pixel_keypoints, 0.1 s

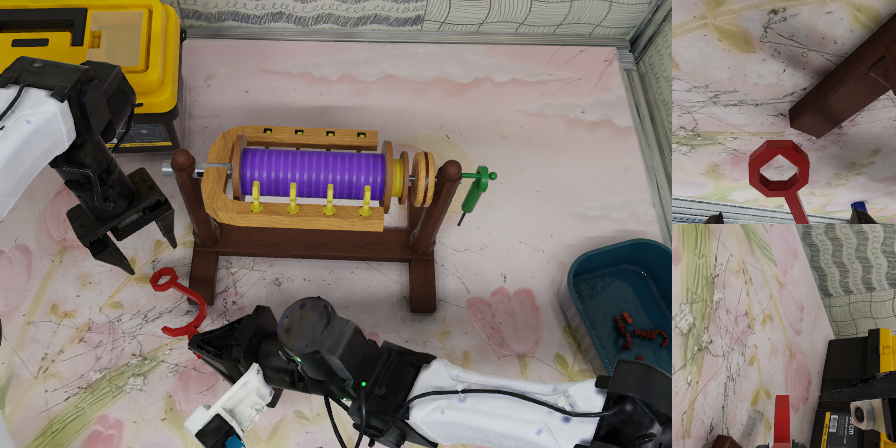R -148 137 716, -90 -6 42, -25 -72 -64, 8. L -230 34 785, 25 67 70, 81 -54 23, 52. Camera 843, 4 -43 -90

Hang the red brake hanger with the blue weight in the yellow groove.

R493713464401692473397671484 L263441506338525502283574498
